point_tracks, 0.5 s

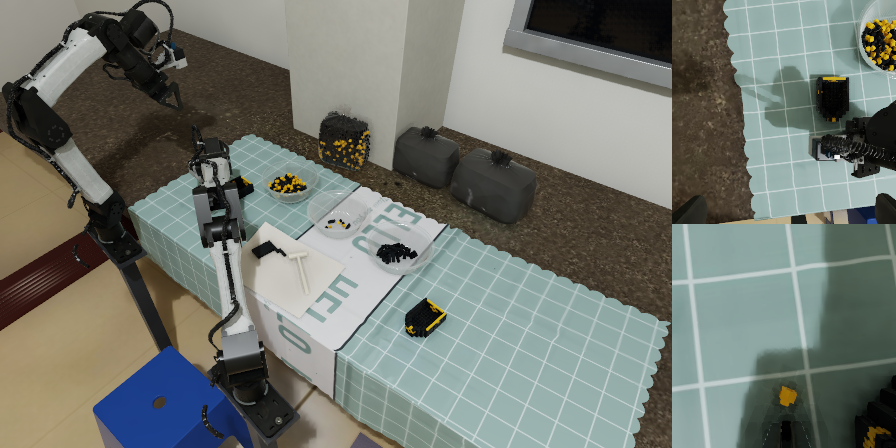R -371 -64 1388, -34 36 87, 72 -49 49, 6. L -443 -329 1238, 33 43 84, 71 47 -53, 94. Camera 921, 0 -73 -69
0: (216.1, 184.9, 1.284)
1: (207.8, 204.5, 1.382)
2: (215.1, 200.5, 1.394)
10: (137.7, 67.9, 1.138)
11: (180.4, 107.3, 1.208)
12: (158.0, 93.3, 1.268)

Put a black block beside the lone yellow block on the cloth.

0: (216.2, 184.7, 1.287)
1: (208.2, 203.4, 1.386)
2: (214.2, 200.1, 1.396)
10: (137.7, 67.8, 1.138)
11: (180.4, 107.3, 1.208)
12: (158.0, 93.2, 1.268)
